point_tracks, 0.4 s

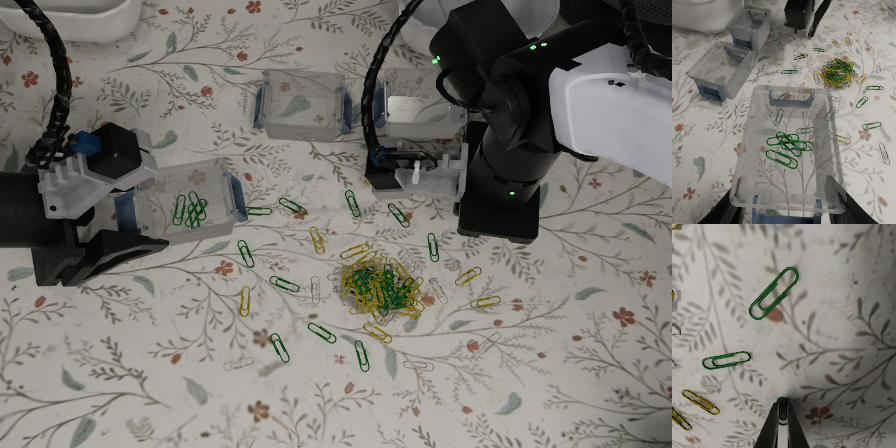R 135 -6 750, -5 37 93, 13 -92 37, 7. L -159 -8 669, 75 2 66, 27 90 -34, 56. Camera 704, 5 -36 -93
0: (511.6, 161.5, 0.638)
1: (478.7, 230.6, 0.745)
2: (480.5, 204.6, 0.755)
10: (-1.5, 209.5, 0.590)
11: (155.1, 255.5, 0.656)
12: (137.7, 174.3, 0.682)

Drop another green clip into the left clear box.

0: (530.7, 81.8, 0.533)
1: (450.3, 174.2, 0.633)
2: (459.3, 156.1, 0.643)
10: (-1.5, 209.4, 0.590)
11: (150.2, 232.6, 0.663)
12: (142.3, 196.0, 0.675)
